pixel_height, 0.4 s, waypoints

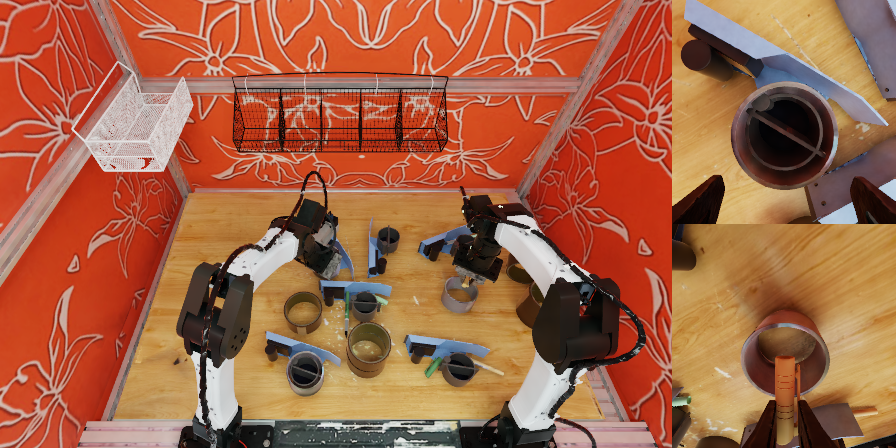R 331 784 467, 0 100 1, 86 0 -50, 16. L -44 812 544, 22 91 34, 84 0 -54, 91. Camera 894, 0 77 64, 100 0 0

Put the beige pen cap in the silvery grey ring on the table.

R466281102500500500484 L320261074500500500501
